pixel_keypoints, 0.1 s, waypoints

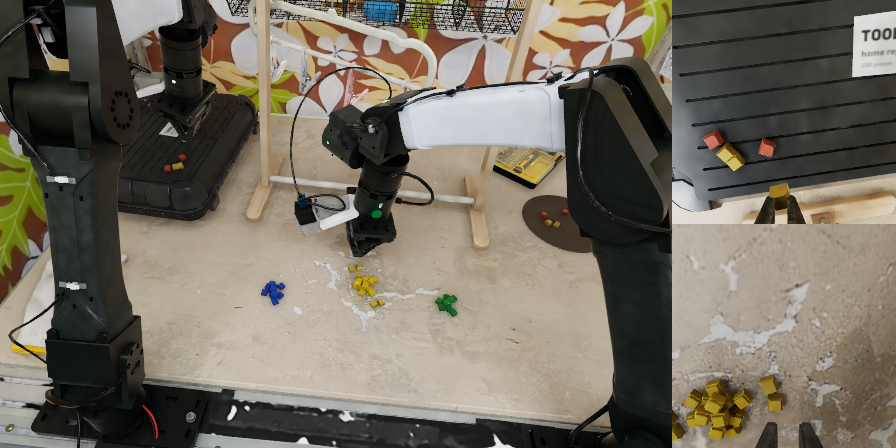R 37 40 661, -17 69 70, -8 -72 69, 13. L -268 -162 715, -23 59 77, 28 -72 64, 8. Camera 539, 3 -71 -71

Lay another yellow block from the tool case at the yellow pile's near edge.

R562429427543535428539504443 L346272437354362441346371446
